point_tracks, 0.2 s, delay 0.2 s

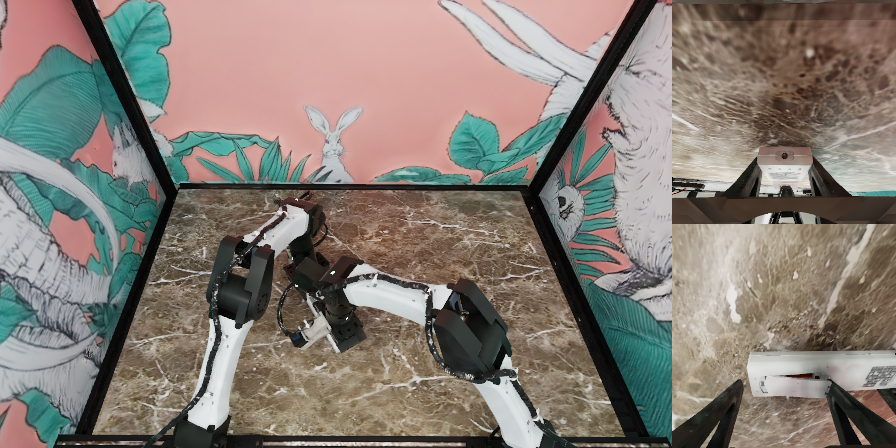R 6 250 889, -1 61 79, -51 -69 52, 84. L -59 175 970, 16 84 51, 87 -37 34, 48. Camera 881, 0 -63 -78
0: (339.3, 308.5, 0.794)
1: (350.0, 349.5, 0.862)
2: (327.4, 312.4, 0.916)
10: (303.5, 254.9, 0.908)
11: (324.5, 286.8, 0.981)
12: (301.1, 298.2, 0.958)

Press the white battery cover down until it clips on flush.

0: (338.1, 307.0, 0.795)
1: (349.0, 348.7, 0.864)
2: (325.2, 309.3, 0.920)
10: (304.2, 255.8, 0.914)
11: (322.3, 288.4, 0.986)
12: (305.3, 296.9, 0.968)
